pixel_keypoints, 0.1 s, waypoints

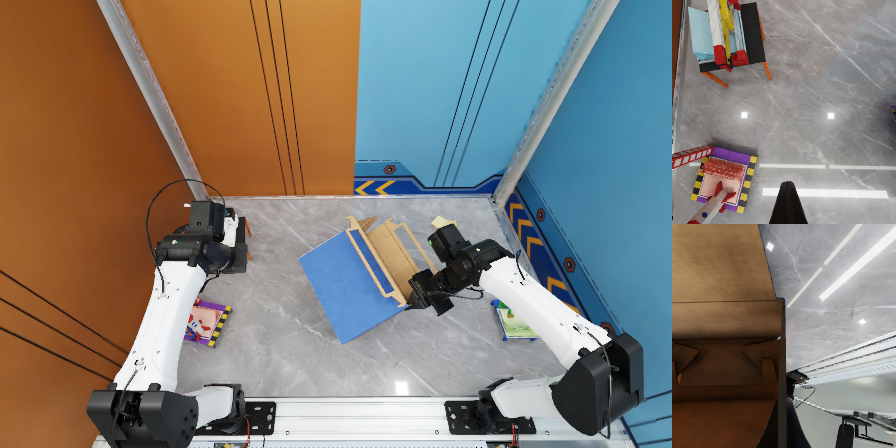R 176 200 757, -54 58 61, 47 81 -35, 3. L -248 91 768, 2 19 98, 100 0 -2, 0. Camera 875, -1 -65 -76

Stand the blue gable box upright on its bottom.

R606583453573611478577618485 L381549500406555500395555501
